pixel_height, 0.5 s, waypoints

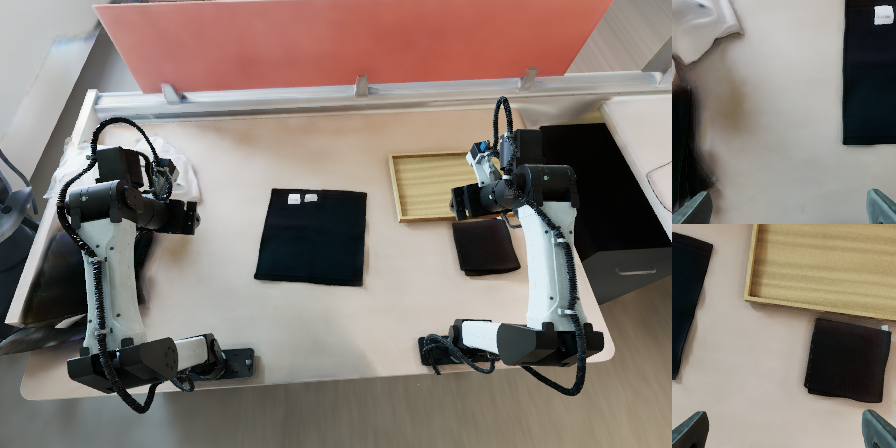R 302 665 406, -8 91 41, 98 0 20, 90. L -351 672 368, 2 92 39, 100 1 -7, 91. Camera 956, 0 88 47, 100 0 0

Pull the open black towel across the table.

R445217266496472490492 L197228257498535509491
